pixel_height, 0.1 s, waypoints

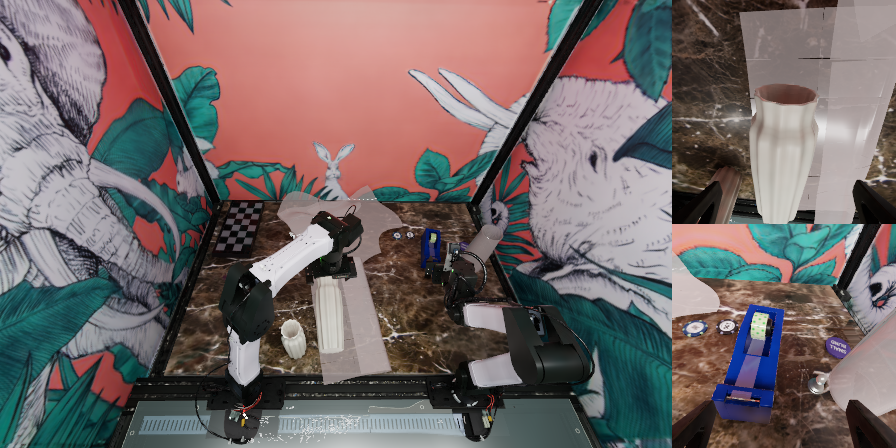R 392 785 510, 19 36 91, 98 -14 -15, 97. L -2 735 407, -2 100 3, 99 2 16, 96. Camera 882, 2 76 65, 100 -2 0

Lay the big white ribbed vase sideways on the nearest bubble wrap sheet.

R445261097 L328277163504499500501
